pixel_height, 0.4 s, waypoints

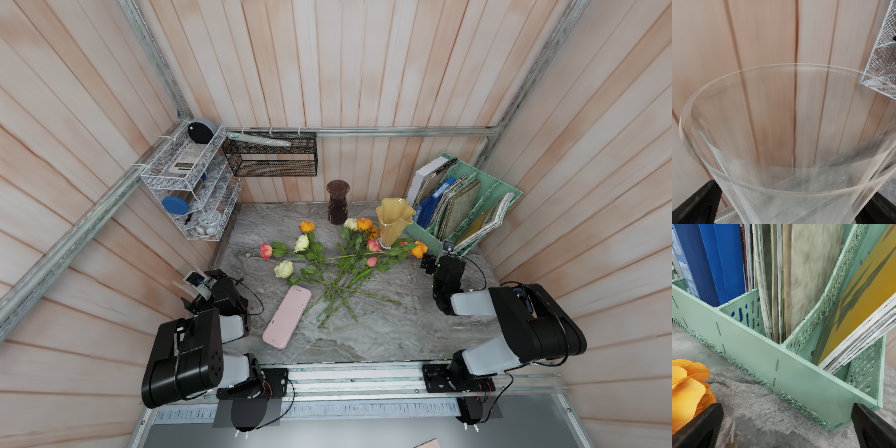R 409 718 434, 39 33 86, 92 -15 -36, 92. L -453 674 292, -91 11 40, 41 1 91, 92. Camera 798, 0 77 64, 100 0 0

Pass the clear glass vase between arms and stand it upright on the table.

L196284124501503502500
